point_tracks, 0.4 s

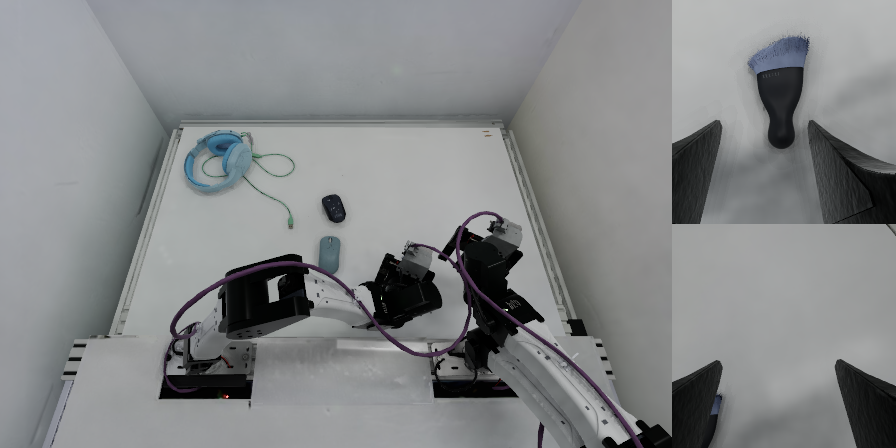R 324 61 816, 31 -56 77, 91 41 -8, 92. L 168 130 860, 34 -46 82, 91 38 -17, 67. Camera 856, 0 -49 -87
0: (469.8, 283.6, 0.723)
1: (448.6, 239.6, 0.820)
2: (492.2, 258.8, 0.811)
10: (392.5, 306.1, 0.762)
11: (418.4, 282.0, 0.853)
12: (386.2, 268.2, 0.867)

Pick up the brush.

0: (469.8, 283.6, 0.723)
1: (448.6, 239.6, 0.820)
2: (492.2, 258.7, 0.811)
10: (396.2, 305.6, 0.759)
11: (422.3, 279.3, 0.846)
12: (389.8, 266.4, 0.862)
